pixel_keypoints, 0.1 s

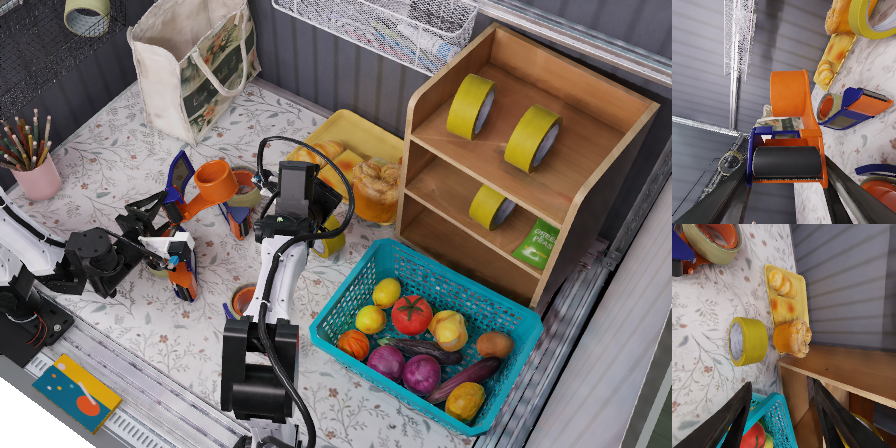R -28 -34 1321, 23 -20 95, 54 -79 -30, 63. L -312 -29 1359, 54 -68 49, 23 68 69, 60. Camera 1248, -1 -59 -81

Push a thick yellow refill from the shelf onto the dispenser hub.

R484488504472514500503460517 L291544500338488490330466511
